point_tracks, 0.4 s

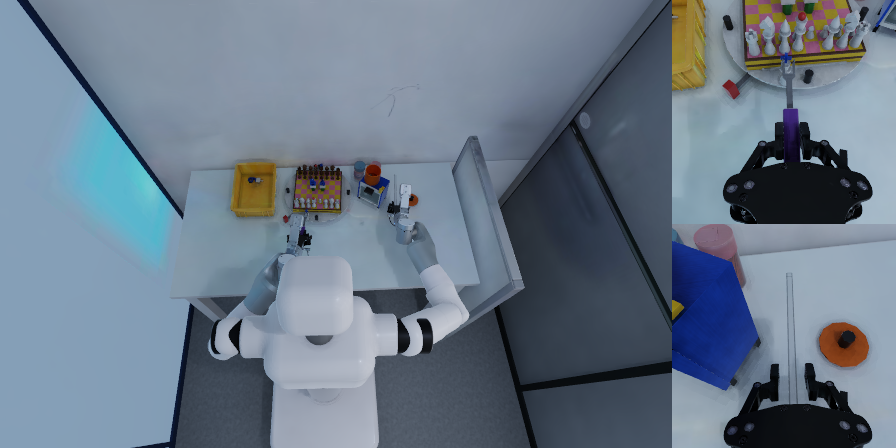R 259 -83 1514, 4 -44 89, 100 6 -1, 26. L -131 35 1356, 10 -44 89, 99 11 -5, 16. Camera 1339, 1 -47 -88
0: (400.3, 216.5, 1.406)
1: (391.4, 204.2, 1.514)
2: (402.2, 204.8, 1.513)
10: (295.6, 248.8, 1.248)
11: (306.4, 233.6, 1.355)
12: (297.1, 232.6, 1.356)

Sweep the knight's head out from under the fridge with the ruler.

0: (400.3, 216.5, 1.406)
1: (391.4, 204.2, 1.514)
2: (402.3, 204.8, 1.513)
10: (294.5, 253.1, 1.274)
11: (303.6, 237.9, 1.381)
12: (298.4, 237.3, 1.383)
